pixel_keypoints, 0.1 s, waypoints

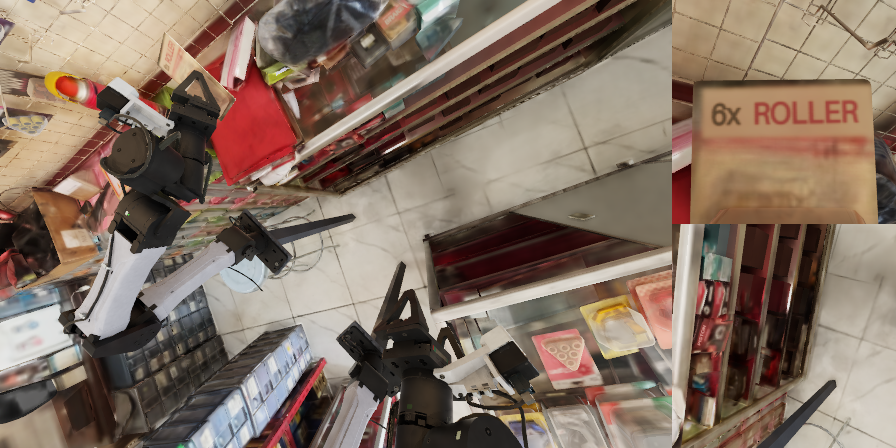R 135 136 381, 30 -60 74, 66 69 29, 92. L -253 -235 460, -6 -97 25, 65 -23 -72, 64. Camera 669, -31 9 -95

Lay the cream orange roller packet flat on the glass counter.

R510640669501491447515532613 L388436431426328425431368458
